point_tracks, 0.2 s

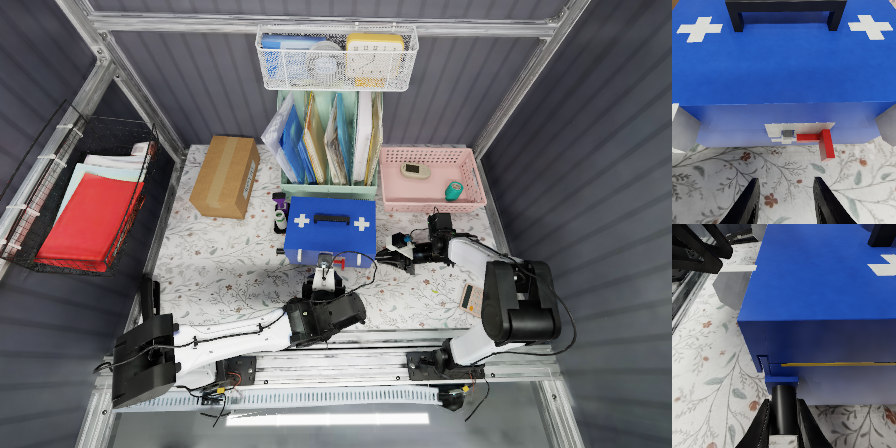R 132 98 816, -91 14 38, 7 -87 48, 17. L -25 136 743, 5 -45 89, 100 7 -3, 40. Camera 850, 1 -46 -89
0: (423.8, 253.3, 0.770)
1: (381.4, 263.4, 0.807)
2: (381.2, 251.7, 0.825)
10: (322.1, 307.2, 0.636)
11: (337.7, 275.8, 0.743)
12: (315.3, 274.1, 0.744)

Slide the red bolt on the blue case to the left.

0: (423.8, 253.3, 0.770)
1: (381.4, 262.9, 0.808)
2: (381.2, 252.2, 0.824)
10: (339.2, 307.7, 0.645)
11: (351.5, 275.6, 0.750)
12: (329.0, 274.5, 0.751)
